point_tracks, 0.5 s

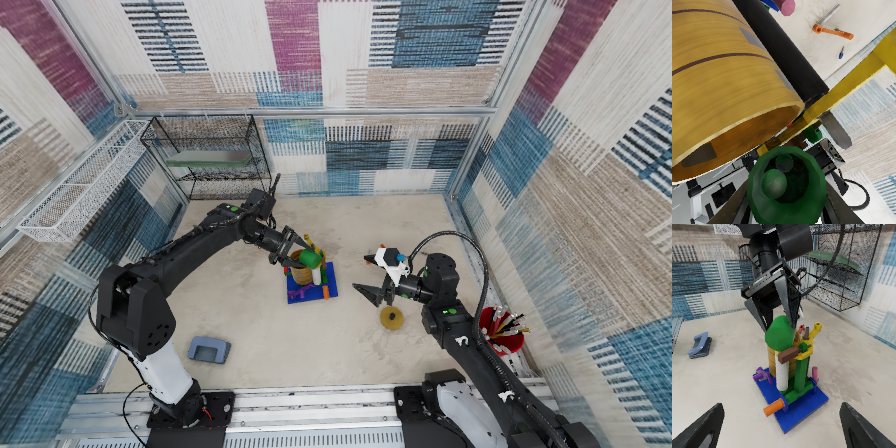R 67 121 637, -90 -22 37, 41 -70 58, 82. L -79 91 695, 82 45 35, 47 -88 2, 43. Camera 794, -1 -62 -78
0: (411.1, 286.8, 0.592)
1: (355.4, 289.3, 0.607)
2: (369.4, 256.4, 0.667)
10: (267.0, 238.3, 0.653)
11: (312.6, 246.9, 0.696)
12: (301.6, 267.3, 0.694)

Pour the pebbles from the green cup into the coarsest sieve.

0: (411.1, 286.8, 0.592)
1: (355.3, 289.4, 0.607)
2: (369.5, 256.3, 0.667)
10: (263.6, 239.3, 0.672)
11: (306.6, 253.4, 0.694)
12: (303.6, 260.2, 0.692)
